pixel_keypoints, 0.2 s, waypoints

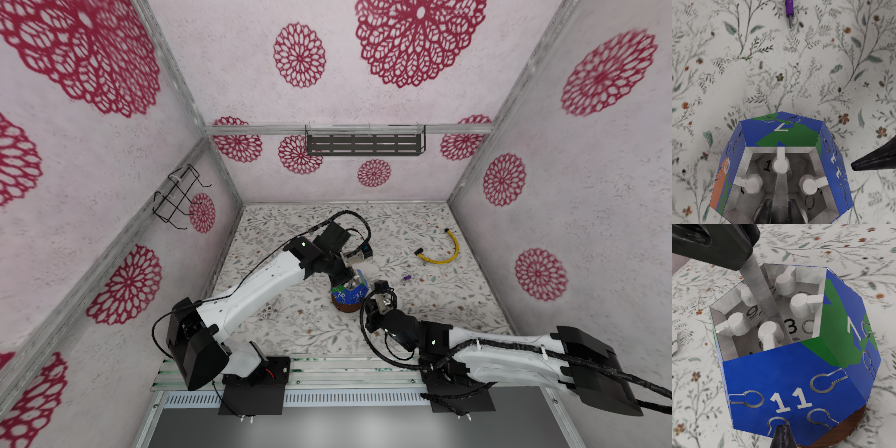R 88 251 664, -58 -25 78, 82 -19 55, 0. L 45 158 652, 51 41 76, 32 73 -61, 10. Camera 799, 0 -64 -77

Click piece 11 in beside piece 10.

R559652489528619494533615494 L493564516512586518509578509
